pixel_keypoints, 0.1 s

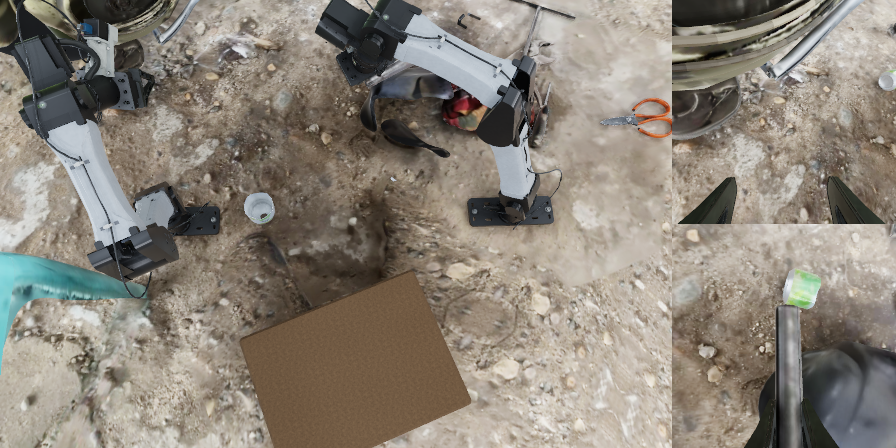R 54 -335 943, -4 -17 98, 87 -49 -5, 18. L -389 -279 854, 21 -50 84, 98 11 -18, 65. Camera 1026, -1 -26 -96

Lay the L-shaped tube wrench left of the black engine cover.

R522291463512301465520294466 L275275502340276503307268511
